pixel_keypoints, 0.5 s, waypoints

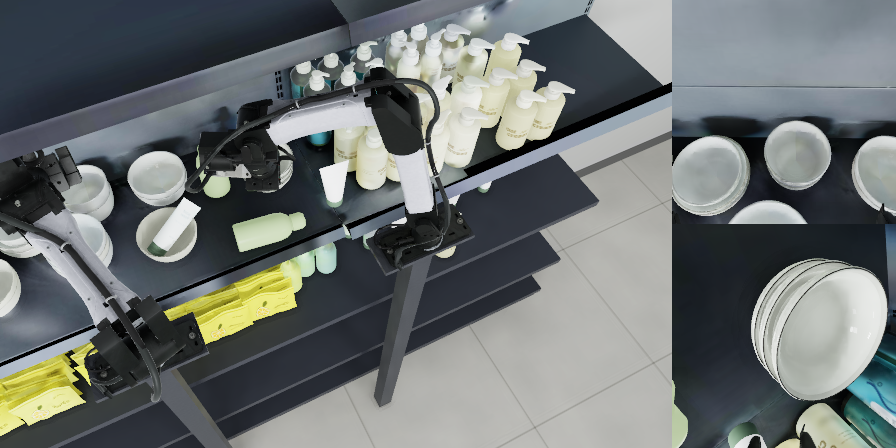R -145 -108 1227, -2 8 100, -4 -100 7, 16. L -521 -97 1019, -34 -35 87, 91 -36 21, 92. Camera 1116, 0 -54 -84

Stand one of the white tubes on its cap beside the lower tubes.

R474406458454440459475387462 L195447500
